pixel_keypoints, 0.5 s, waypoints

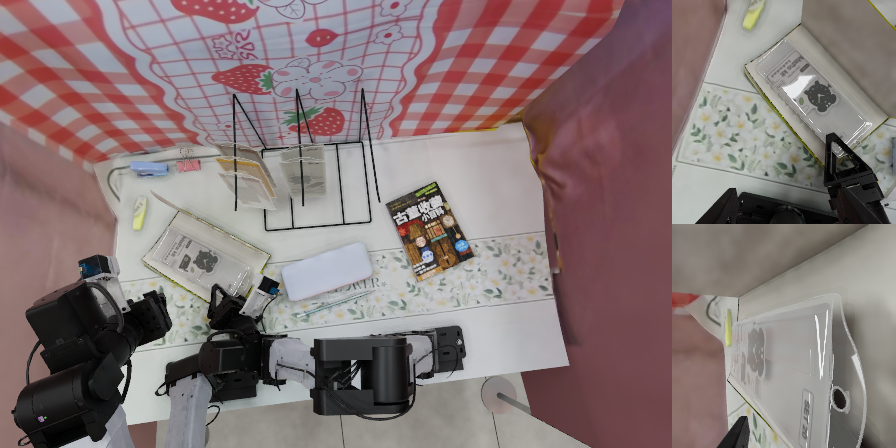R -247 150 848, -51 -60 62, 48 40 78, 46. L -324 137 647, -16 -20 97, 94 -34 8, 59. Camera 910, 0 -22 -98

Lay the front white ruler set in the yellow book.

R432678479397612489421626491 L281673500334608500285634500
